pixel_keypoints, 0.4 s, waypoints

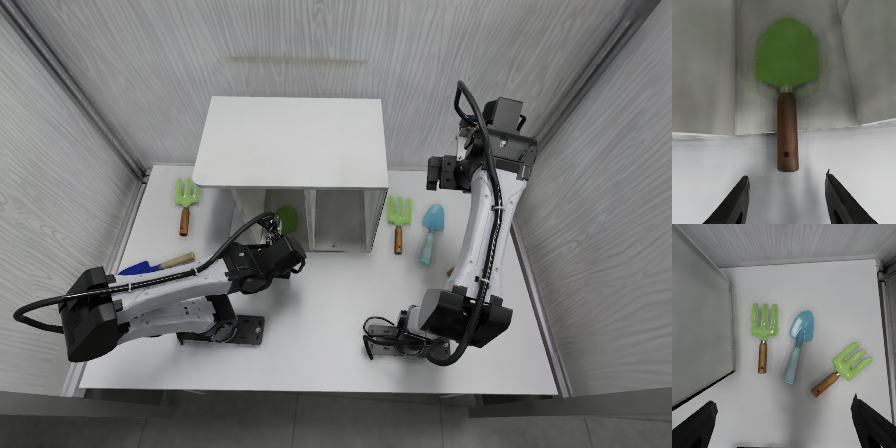R 248 -90 746, 0 3 100, 100 7 -1, 92. L -155 80 901, 2 -15 99, 100 9 0, 50. Camera 904, 2 -49 -87

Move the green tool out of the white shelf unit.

R637421500 L436558577456542567433540567
